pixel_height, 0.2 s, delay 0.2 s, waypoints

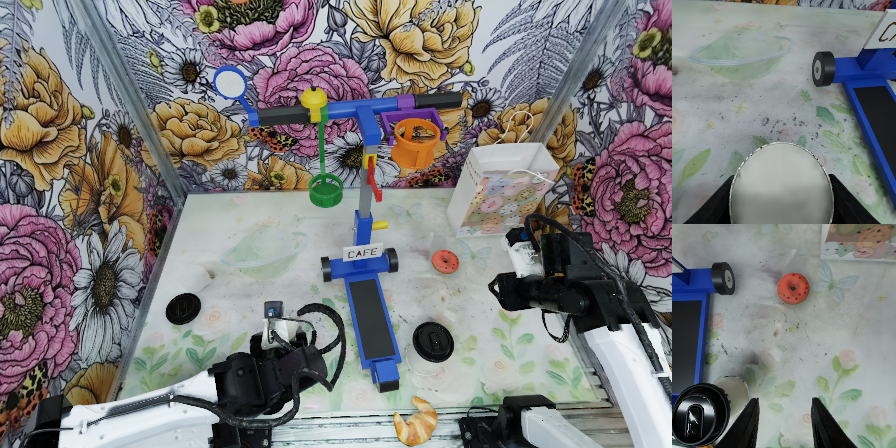R 346 625 352, -12 82 55, 99 4 16, 38. L -110 717 290, 0 58 81, 100 -5 3, 64. Camera 860, 0 77 64, 100 0 0

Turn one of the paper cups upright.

R472288237499512540510 L290320174496498456499
